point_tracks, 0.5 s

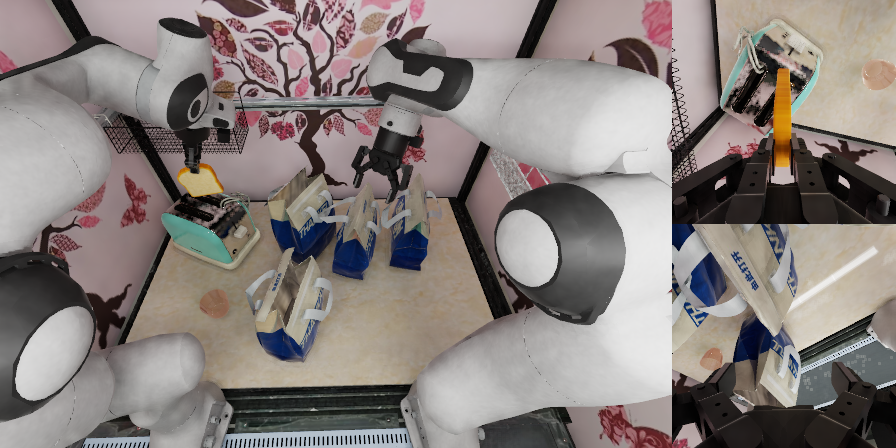R 90 -77 734, -29 86 41, 79 46 -40, 85. L -352 -148 737, -32 52 79, 16 86 -49, 12. Camera 881, -1 -65 -76
0: (390.1, 145.9, 0.685)
1: (355.0, 184.4, 0.755)
2: (390.7, 202.1, 0.713)
10: (191.8, 127.4, 0.642)
11: (194.3, 169.6, 0.729)
12: (195.2, 159.9, 0.745)

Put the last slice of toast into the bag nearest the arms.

0: (390.1, 145.9, 0.685)
1: (355.1, 184.4, 0.755)
2: (390.6, 202.1, 0.713)
10: (212.9, 134.7, 0.604)
11: (211.5, 181.2, 0.683)
12: (209.4, 175.2, 0.692)
